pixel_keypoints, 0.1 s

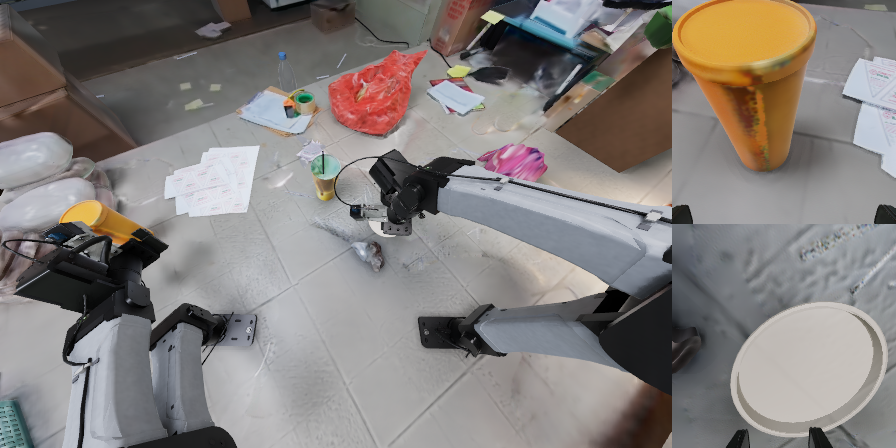R 151 -6 534, 3 23 97, 8 -97 23, 30. L -500 51 450, -64 -40 66, 71 -64 29, 92. Camera 553, 0 -42 -91

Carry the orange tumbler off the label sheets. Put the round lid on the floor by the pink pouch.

R566478500552508501553486498 L283578487310512491260567479
